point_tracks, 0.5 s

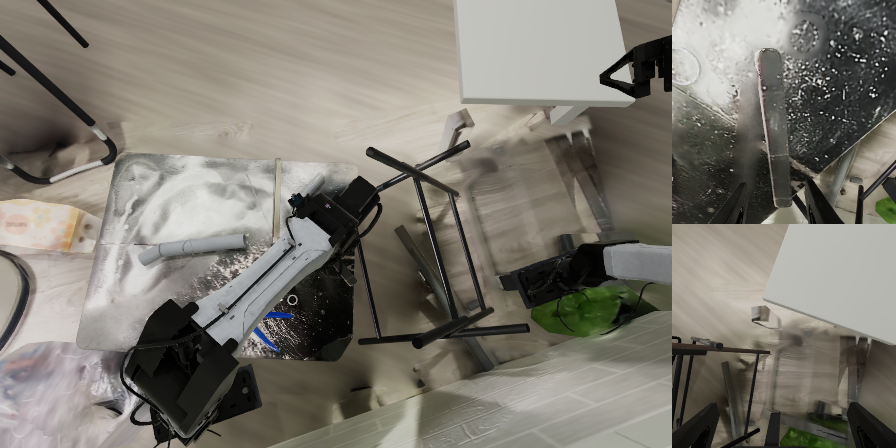R 448 -231 496, -16 -23 96, 95 -30 8, 95. L -14 56 702, -2 24 97, 81 -57 15, 42. Camera 749, 0 -23 -97
0: (745.0, 45.8, 0.381)
1: (603.3, 78.6, 0.491)
2: (670.8, 58.0, 0.501)
10: (329.0, 240.0, 0.585)
11: (341.3, 242.2, 0.706)
12: (317.2, 259.5, 0.697)

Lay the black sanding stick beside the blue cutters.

0: (745.1, 45.8, 0.381)
1: (603.3, 78.6, 0.491)
2: (670.8, 58.0, 0.501)
10: (329.9, 238.8, 0.587)
11: (342.3, 241.1, 0.708)
12: (318.3, 258.4, 0.699)
